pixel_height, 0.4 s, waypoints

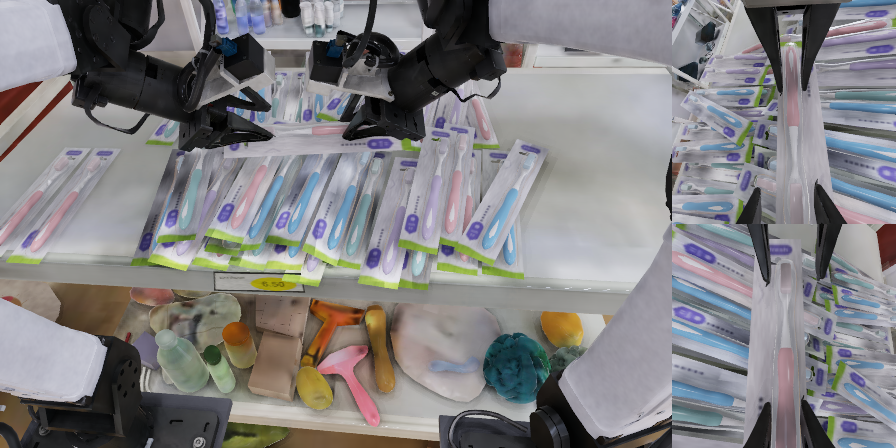R 1 319 477, -67 68 31, -2 -43 90, 18. L -108 303 472, 75 58 33, 3 46 -89, 34. Camera 417, -4 72 69, 100 5 0

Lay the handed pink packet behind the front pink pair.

R351125098500500500495 L261129102496499502494
